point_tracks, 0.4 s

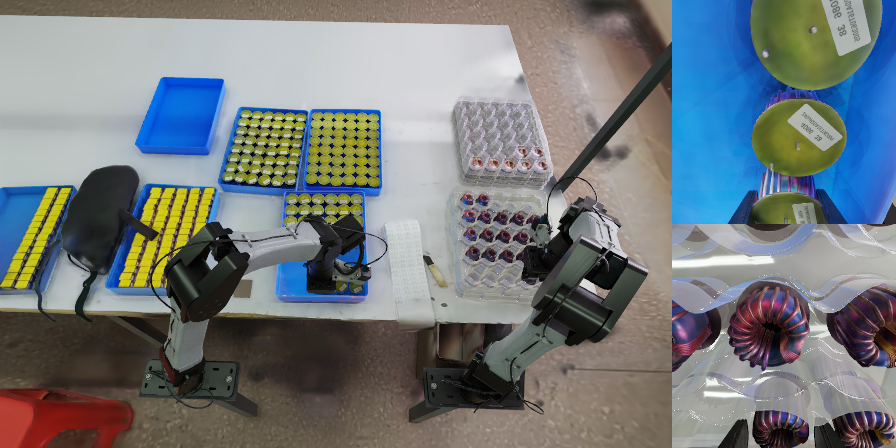R 478 125 951, -2 52 85, 100 8 -3, 39. L -35 148 973, -2 50 86, 0 86 -50, 33. Camera 913, 0 -51 -86
0: (558.5, 252.9, 0.849)
1: (521.4, 274.8, 0.952)
2: (546.1, 276.7, 0.951)
10: (321.3, 263.9, 0.869)
11: (321.6, 294.3, 0.960)
12: (322.0, 274.0, 0.986)

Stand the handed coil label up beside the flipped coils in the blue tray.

0: (558.6, 253.5, 0.849)
1: (525.4, 275.3, 0.952)
2: (541.9, 276.6, 0.951)
10: (321.8, 263.6, 0.870)
11: (321.7, 296.6, 0.957)
12: (322.1, 271.4, 0.990)
